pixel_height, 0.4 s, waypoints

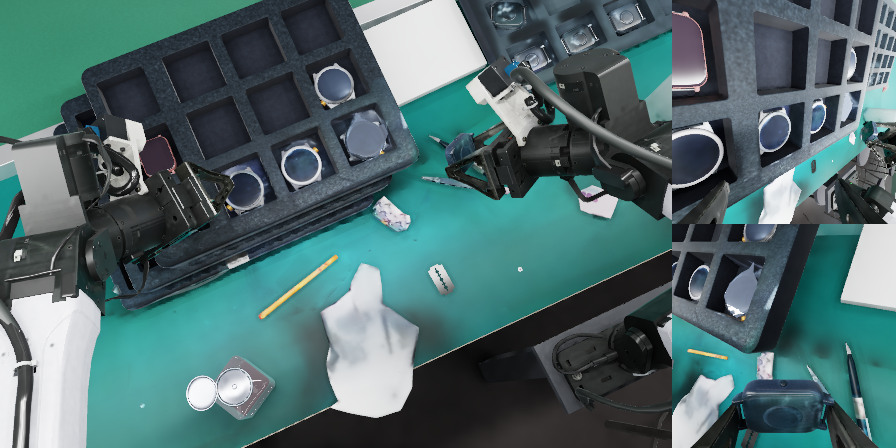R 164 724 289, -70 68 21, 60 39 70, 60. L -151 670 216, 48 73 49, 73 -64 24, 74. Camera 851, 0 96 27, 100 0 0

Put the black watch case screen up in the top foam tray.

R435180163518470527495 L227214216511511465508
